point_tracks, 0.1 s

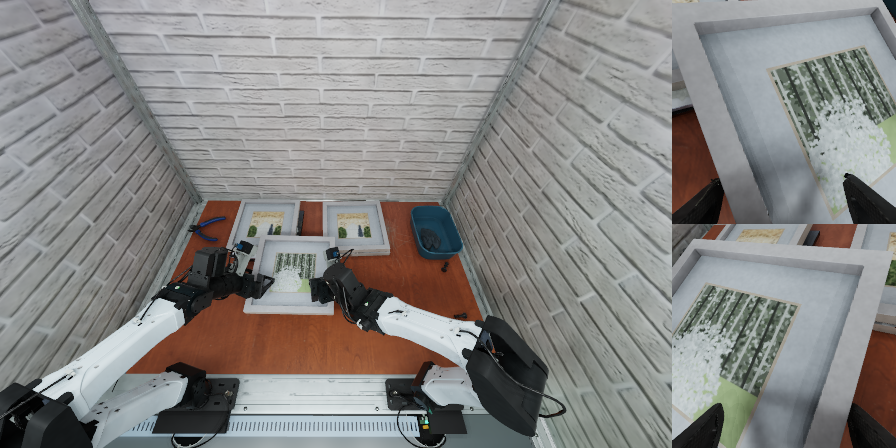R -37 167 725, -46 -12 88, 89 -14 44, 87. L -233 163 723, 44 3 90, 88 17 -44, 83. Camera 802, 1 -63 -78
0: (342.7, 293.1, 0.619)
1: (307.6, 282.5, 0.701)
2: (339.1, 274.2, 0.748)
10: (226.5, 285.1, 0.615)
11: (273.0, 281.7, 0.700)
12: (248.2, 272.6, 0.745)

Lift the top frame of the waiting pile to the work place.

0: (347.9, 301.7, 0.600)
1: (308.7, 287.0, 0.671)
2: (339.8, 278.1, 0.726)
10: (232.6, 289.5, 0.605)
11: (280.2, 280.2, 0.684)
12: (255.7, 271.3, 0.733)
